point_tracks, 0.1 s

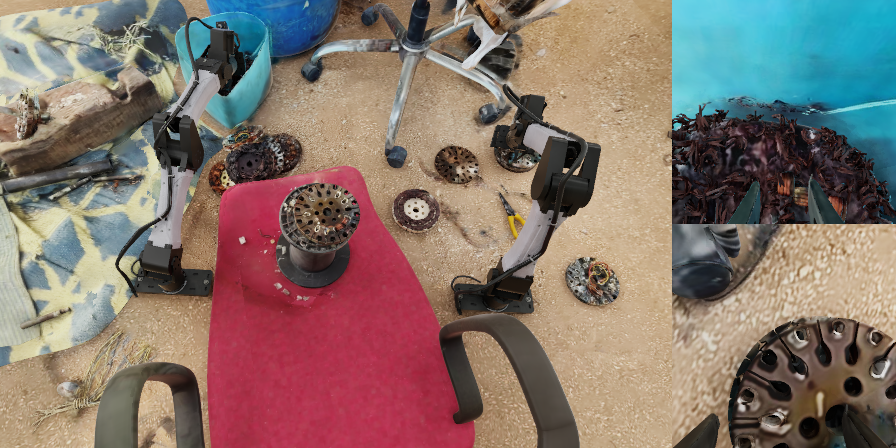R 532 -250 1212, 23 -10 97, 95 23 -20, 74. L -333 -517 1261, -10 -48 87, 99 -10 6, 29. Camera 1043, 0 -43 -90
0: (518.4, 138.0, 1.095)
1: (494.0, 139.3, 1.221)
2: (526.2, 145.2, 1.202)
10: (225.7, 66.2, 1.156)
11: (239.0, 60.8, 1.262)
12: (223.5, 62.0, 1.260)

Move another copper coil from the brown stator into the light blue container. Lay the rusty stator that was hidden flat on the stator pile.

0: (519.9, 131.3, 1.069)
1: (494.8, 133.0, 1.195)
2: (527.9, 138.9, 1.176)
10: (218.0, 52.0, 1.073)
11: (232.9, 42.4, 1.171)
12: (216.3, 43.9, 1.170)
